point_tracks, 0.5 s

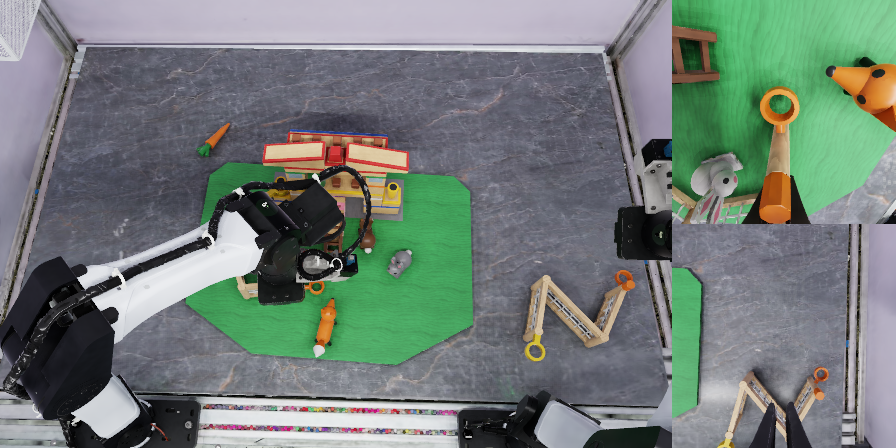R 402 9 707, 3 -3 100, 100 1 -3, 9. L -83 97 827, 0 38 93, 9 92 -37, 8. Camera 863, -2 -38 -93
0: (681.9, 235.1, 0.587)
1: (615.3, 230.3, 0.707)
2: (636.3, 230.5, 0.706)
10: (277.1, 261.2, 0.716)
11: (285.3, 292.3, 0.822)
12: (284.5, 275.8, 0.832)

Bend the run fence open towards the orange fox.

0: (681.8, 235.2, 0.587)
1: (615.1, 230.4, 0.707)
2: (636.2, 230.7, 0.706)
10: (288.9, 259.6, 0.713)
11: (298.5, 288.0, 0.821)
12: (296.8, 276.2, 0.828)
